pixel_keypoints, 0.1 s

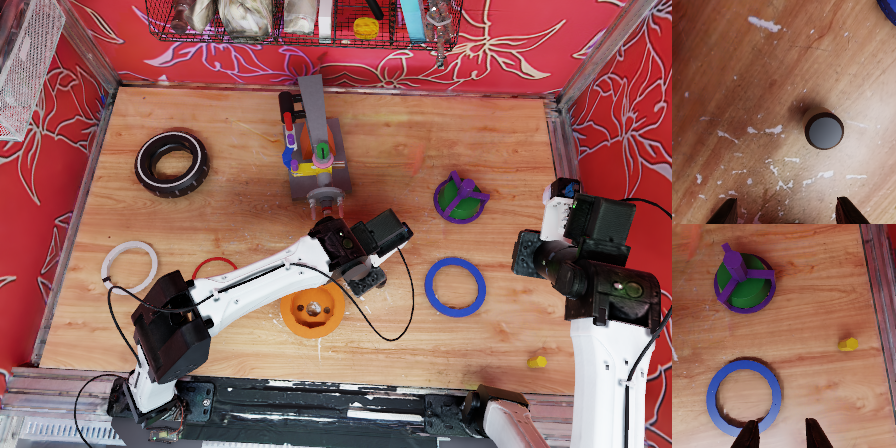R 322 36 697, 9 -15 98, 99 16 -7, 27. L 51 89 837, 18 21 96, 54 80 -27, 52. Camera 890, -1 -38 -93

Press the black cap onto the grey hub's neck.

R723560507678534506703539508 L525559509544593505527552507
